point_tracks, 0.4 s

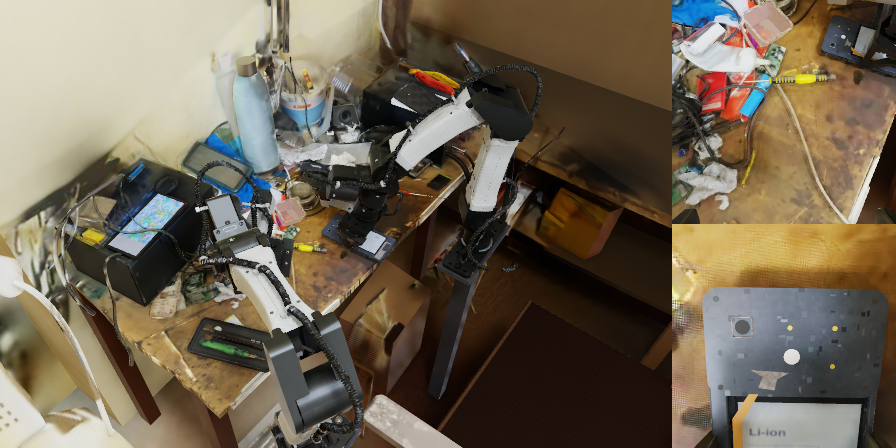R 45 22 1355, -22 54 82, 51 -65 56, 68. L -133 51 1106, 15 -2 99, 98 14 -15, 84. Camera 1040, 0 -68 -74
0: (369.2, 204.0, 1.257)
1: (346.1, 246.3, 1.330)
2: (364.8, 221.1, 1.379)
10: (245.9, 255.4, 0.987)
11: (291.9, 255.2, 1.098)
12: (238.6, 246.9, 1.113)

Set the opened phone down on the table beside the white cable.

0: (371.4, 209.4, 1.264)
1: (353.0, 246.0, 1.347)
2: (362.5, 232.6, 1.374)
10: (245.9, 255.4, 0.987)
11: (292.0, 255.2, 1.098)
12: (238.6, 246.9, 1.113)
